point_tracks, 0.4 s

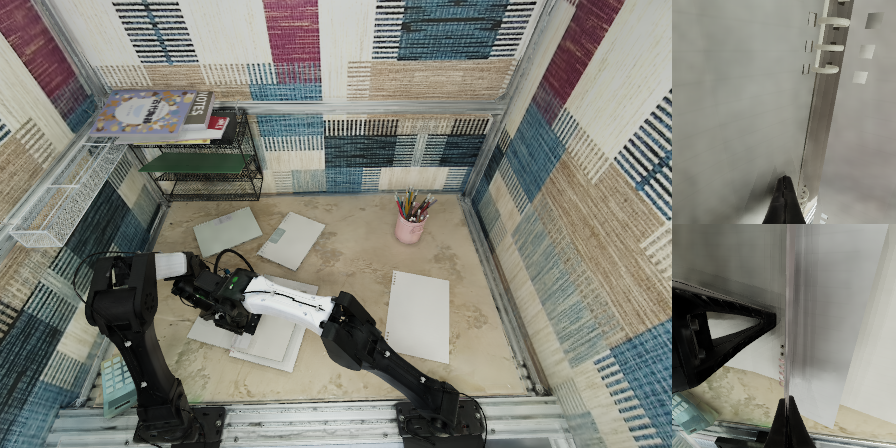R -257 273 847, -24 59 77, 94 33 4, 2. L -283 272 922, 69 62 38, 68 -35 -65, 0. Camera 905, 0 -63 -78
0: (239.1, 310.2, 0.755)
1: (234.6, 326.2, 0.847)
2: (242.7, 328.9, 0.848)
10: (201.8, 296.7, 0.875)
11: (239.0, 318.2, 0.915)
12: (235.7, 319.4, 0.928)

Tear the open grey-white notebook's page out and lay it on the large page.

0: (239.7, 305.6, 0.734)
1: (235.2, 321.1, 0.828)
2: (242.6, 323.6, 0.829)
10: (202.4, 298.6, 0.885)
11: (238.1, 320.8, 0.927)
12: (234.6, 321.7, 0.939)
